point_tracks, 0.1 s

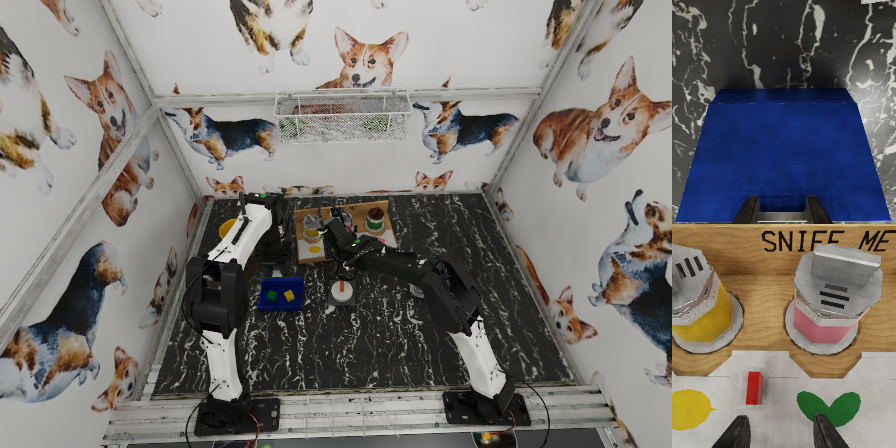R 5 56 979, -11 -13 99, 98 -15 9, 36. L -170 135 876, 2 74 68, 100 -2 -1, 28. Camera 878, -1 -64 -77
0: (342.7, 249.1, 0.861)
1: (329.1, 242.6, 0.977)
2: (346.1, 240.0, 0.982)
10: (270.4, 241.9, 0.795)
11: (285.5, 270.6, 0.876)
12: (269.0, 270.9, 0.876)

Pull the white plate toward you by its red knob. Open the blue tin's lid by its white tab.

0: (361.6, 247.9, 0.824)
1: (330.6, 242.5, 0.921)
2: (359.2, 233.5, 0.949)
10: (270.3, 243.3, 0.792)
11: (283.0, 274.7, 0.865)
12: (270.4, 274.9, 0.866)
